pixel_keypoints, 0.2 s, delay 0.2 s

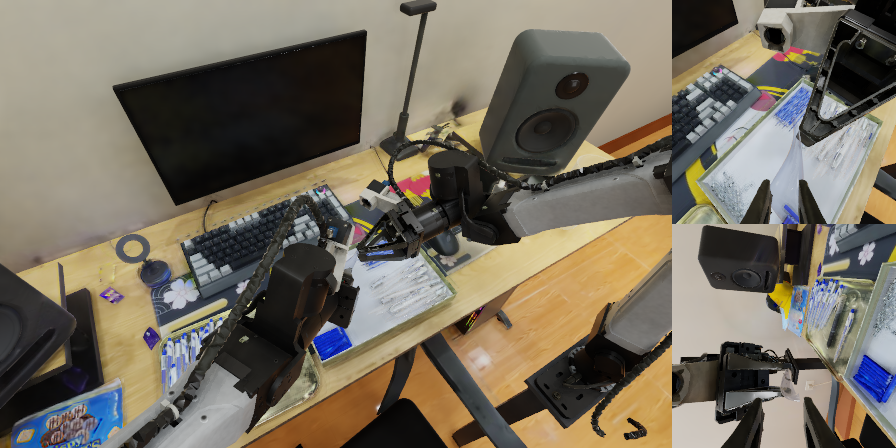R 48 46 559, -90 42 -12, 11 48 87, 31. L 8 77 543, 36 -27 89, 91 32 -27, 21. Camera 644, 0 -64 -77

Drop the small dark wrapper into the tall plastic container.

R582503502518537497520557505 L473625500515577501494565499
